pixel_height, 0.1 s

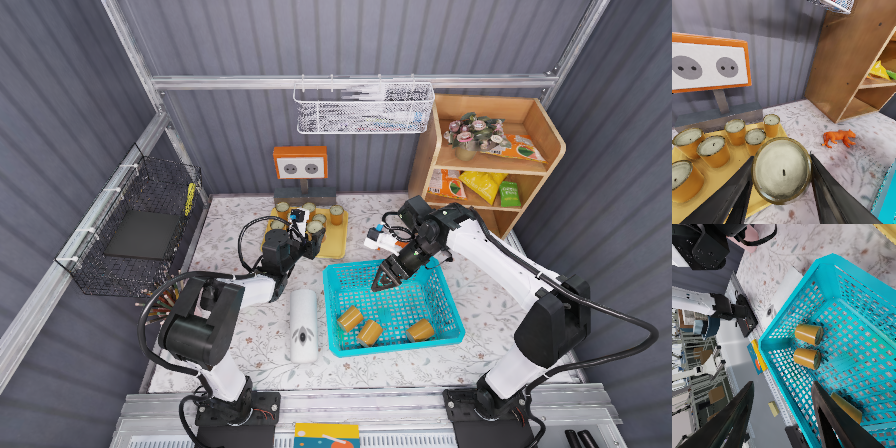R 102 664 356, -64 73 -24, 47 62 63, 59. L -71 704 559, 50 20 84, 87 -12 -48, 52. Camera 873, -1 77 63, 100 1 0

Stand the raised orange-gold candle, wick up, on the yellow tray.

R381290190490514485499 L306224160497485508459
